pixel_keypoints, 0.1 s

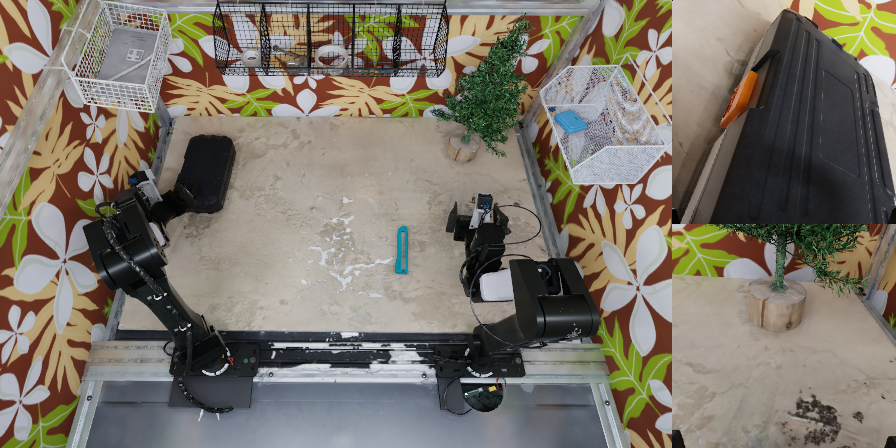R 353 -40 1013, 18 -73 66, 98 9 -17, 91. L -419 -91 1087, 18 -60 78, 82 -35 -46, 91. Camera 980, 0 -48 -88

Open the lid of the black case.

L325490499361438498335462499
